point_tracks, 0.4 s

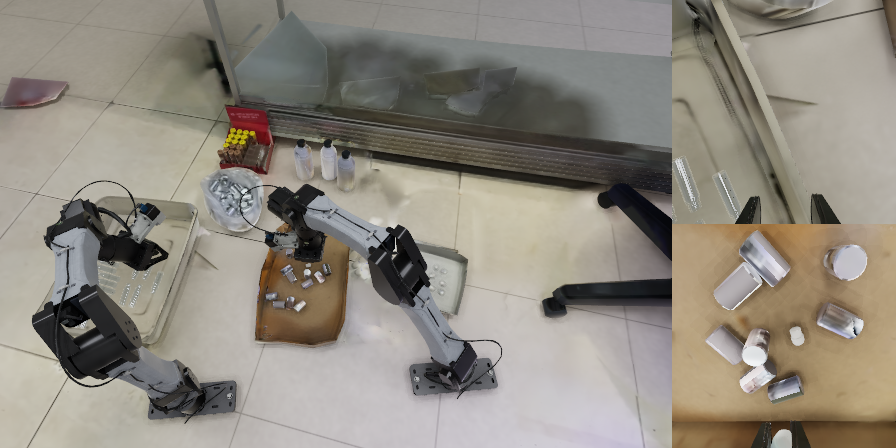R -61 88 1005, 4 54 84, 12 -84 53, 12. L -439 73 942, 36 16 92, 86 32 -40, 29. Camera 989, -2 -52 -85
0: (308.6, 233.8, 0.904)
1: (312.3, 262.5, 0.996)
2: (314.1, 251.7, 1.013)
10: (116.4, 248.7, 0.832)
11: (166.3, 256.9, 0.932)
12: (153.1, 250.0, 0.952)

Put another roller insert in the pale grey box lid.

0: (308.8, 232.7, 0.897)
1: (312.3, 259.1, 0.994)
2: (313.4, 252.4, 1.004)
10: (116.5, 247.9, 0.827)
11: (166.9, 255.9, 0.927)
12: (153.7, 248.6, 0.947)
